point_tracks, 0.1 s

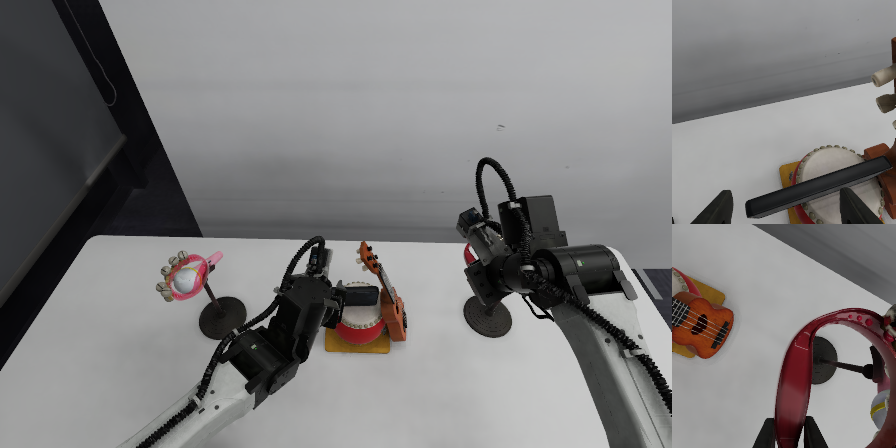R 265 92 636, 0 16 99, 90 -43 7, 17. L -27 114 685, 21 -37 90, 97 22 -14, 64. Camera 840, 0 -67 -74
0: (514.2, 273.1, 0.518)
1: (472.2, 278.8, 0.635)
2: (489.7, 269.9, 0.638)
10: (304.6, 319.5, 0.576)
11: (343.2, 286.8, 0.679)
12: (301.9, 276.6, 0.690)

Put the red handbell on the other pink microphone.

0: (534.8, 261.0, 0.496)
1: (494.4, 266.5, 0.614)
2: (504.8, 262.3, 0.614)
10: (302.0, 318.7, 0.565)
11: (343.1, 286.1, 0.666)
12: (301.5, 273.9, 0.678)
